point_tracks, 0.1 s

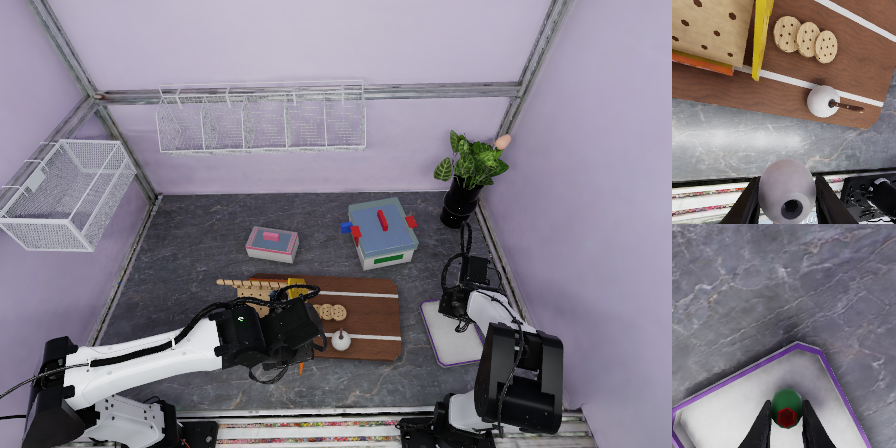R 320 229 924, 12 32 94, 95 25 -21, 22. L -75 267 735, 26 36 90, 93 -33 -14, 37. Camera 881, -1 -64 -77
0: (465.1, 304.6, 0.811)
1: (446.9, 306.8, 0.928)
2: (462.6, 311.5, 0.920)
10: (278.0, 346.3, 0.628)
11: (313.5, 344.8, 0.731)
12: (289.0, 352.2, 0.739)

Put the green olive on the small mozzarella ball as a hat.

0: (466.6, 302.0, 0.800)
1: (452.0, 305.7, 0.915)
2: (459.7, 307.9, 0.911)
10: (295.6, 336.8, 0.637)
11: (314.7, 339.7, 0.746)
12: (305.9, 341.9, 0.748)
